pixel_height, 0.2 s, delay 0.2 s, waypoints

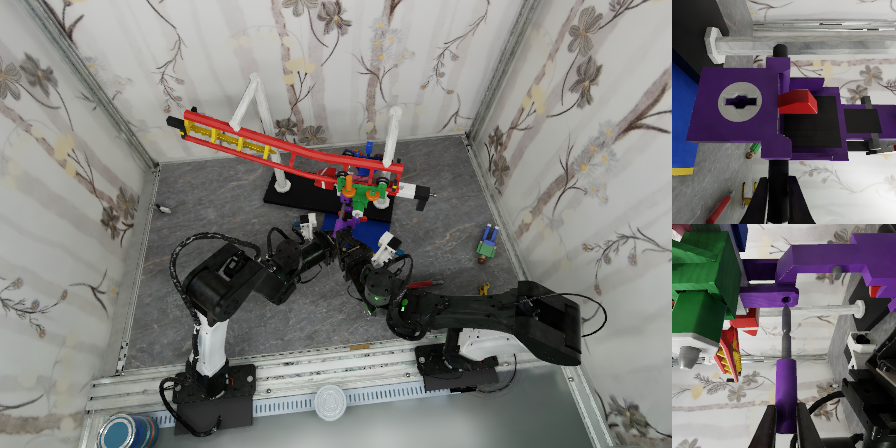R -3 715 384, -44 2 90, -1 100 -2, 14. L 13 833 455, 83 1 55, 3 -100 -2, 14. Camera 961, -2 86 51, 100 2 0

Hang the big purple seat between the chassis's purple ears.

R341237243500500499486 L347235128498500500486
